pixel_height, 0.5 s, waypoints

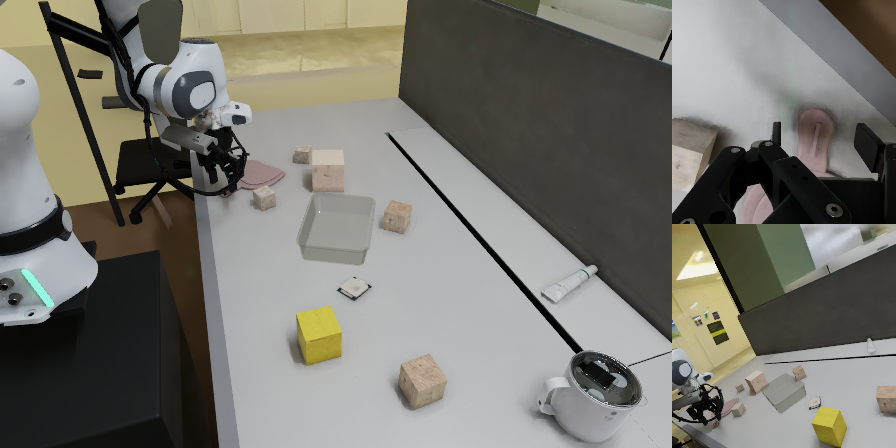R -274 577 930, -1 100 1, -82 -1 57, 64. Camera 607, 1 60 80, 100 -1 0

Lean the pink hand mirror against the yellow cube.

R225189014499500499501
